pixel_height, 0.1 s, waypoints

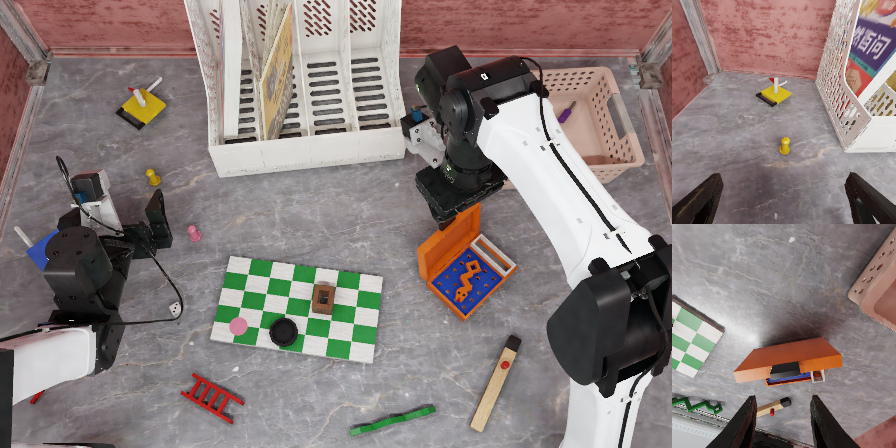R 154 700 348, 2 100 -2, 85 -1 52, 41. L -317 742 380, -6 32 95, 100 -5 8, 94. Camera 847, -1 91 42, 100 1 0

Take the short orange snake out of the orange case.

R467225175509560500501 L126201106
